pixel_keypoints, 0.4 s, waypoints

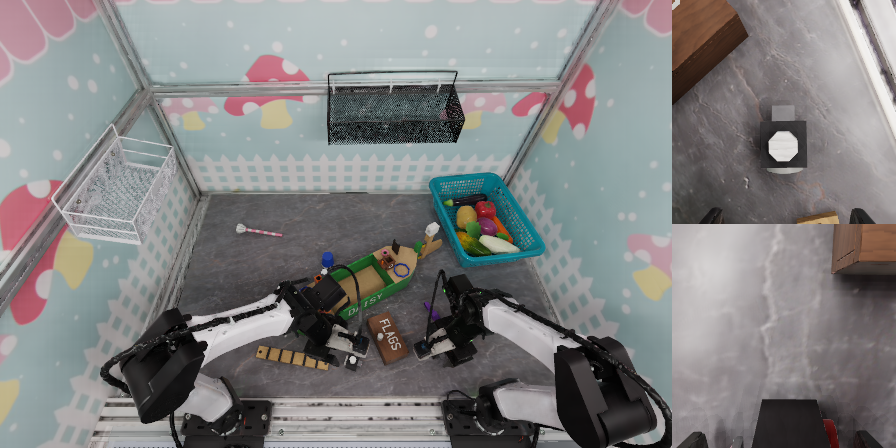R 270 331 834, -24 68 69, -37 -72 59, 67. L 9 312 787, 45 68 58, -38 74 -56, 57. Camera 886, 0 -63 -78

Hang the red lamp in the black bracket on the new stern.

R625658502610710505594667499 L480653500499710503508669498
